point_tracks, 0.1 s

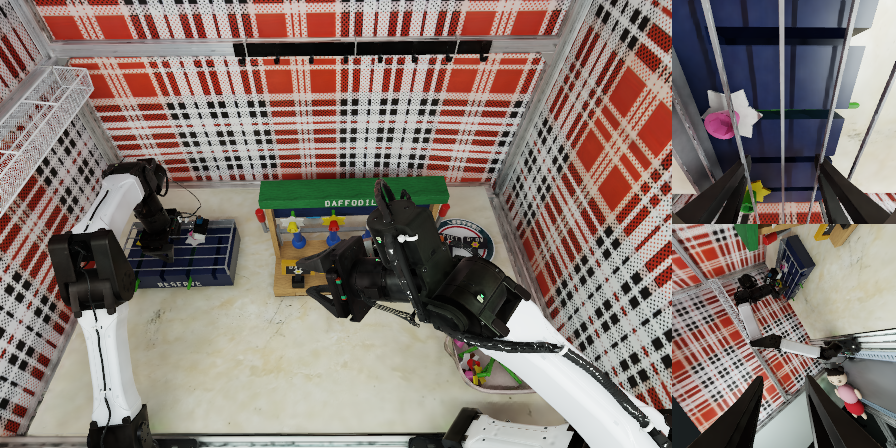R -39 79 577, -81 6 59, 28 92 29, 44. L -413 59 984, 5 65 76, 3 76 -65, 69. Camera 877, -1 -64 -77
0: (380.6, 278.8, 0.507)
1: (303.1, 257.9, 0.568)
2: (316.0, 295.8, 0.586)
10: (152.8, 215.7, 0.893)
11: (167.6, 261.9, 0.955)
12: (176.1, 233.9, 1.012)

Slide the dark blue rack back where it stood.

0: (380.6, 278.8, 0.506)
1: (303.0, 257.8, 0.568)
2: (316.1, 296.0, 0.586)
10: (147.5, 213.0, 0.901)
11: (161.3, 256.5, 0.968)
12: (169.4, 233.2, 1.016)
